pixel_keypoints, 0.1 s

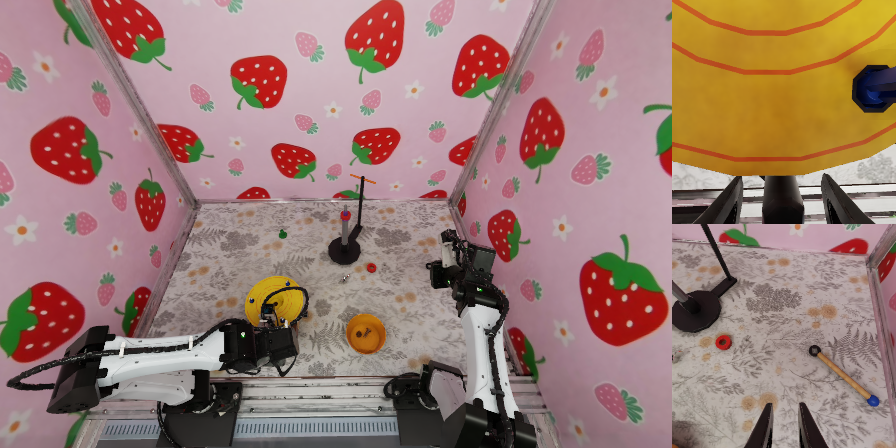R 290 118 796, -8 -15 98, 99 -9 7, 20. L -179 347 769, 2 35 94, 100 0 -2, 57. Camera 898, -1 -64 -77

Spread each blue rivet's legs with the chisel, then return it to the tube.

R622583500593562500608560500 L425695517452689515421688515
